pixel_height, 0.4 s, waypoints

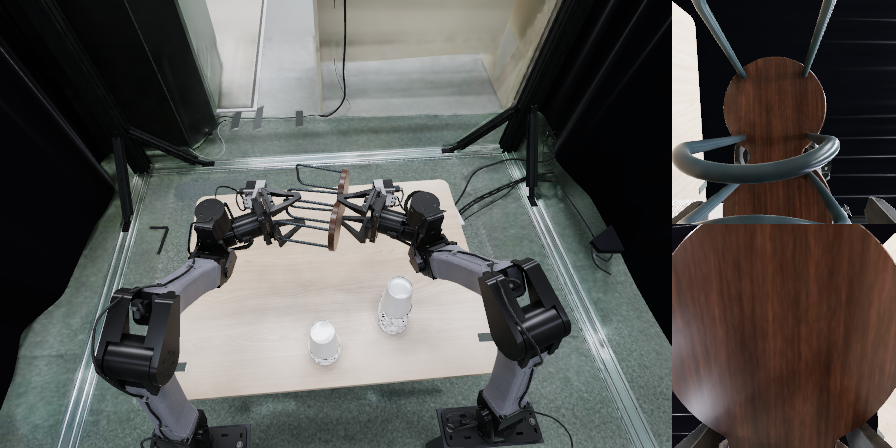R 3 701 515, -94 -1 34, -3 100 -4, 73. L -99 691 507, 92 0 39, -1 -100 1, 91. Camera 954, -1 83 56, 100 2 0

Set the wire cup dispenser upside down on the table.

R346210255503500499460 L287217254501503503501
